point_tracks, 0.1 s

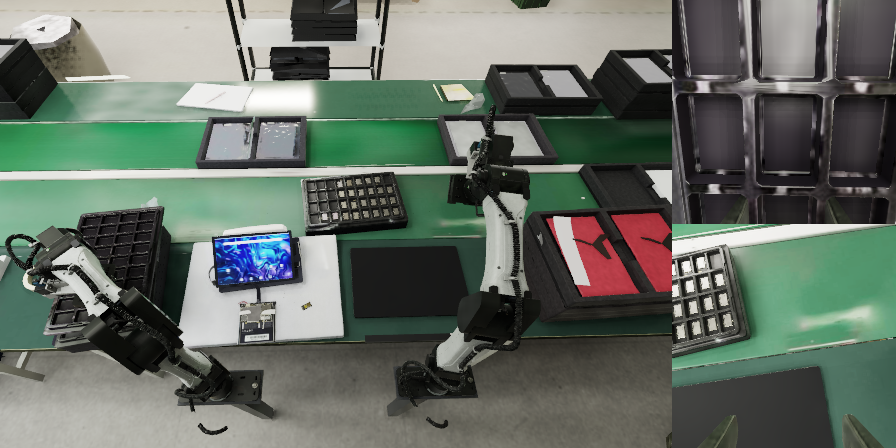R 326 -78 876, 6 0 100, 99 11 -6, 60. L -575 186 850, -27 56 78, -14 -83 55, 40. Camera 990, 1 -55 -83
0: (480.5, 188.7, 0.756)
1: (447.6, 191.9, 0.878)
2: (479.1, 195.1, 0.874)
10: (90.7, 277.3, 0.756)
11: (107.4, 287.5, 0.866)
12: (101.9, 310.2, 0.834)

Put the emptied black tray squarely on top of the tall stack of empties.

0: (480.4, 188.6, 0.756)
1: (447.4, 192.0, 0.878)
2: (479.2, 195.1, 0.874)
10: (89.8, 281.2, 0.764)
11: (104.6, 291.1, 0.871)
12: (101.0, 308.2, 0.849)
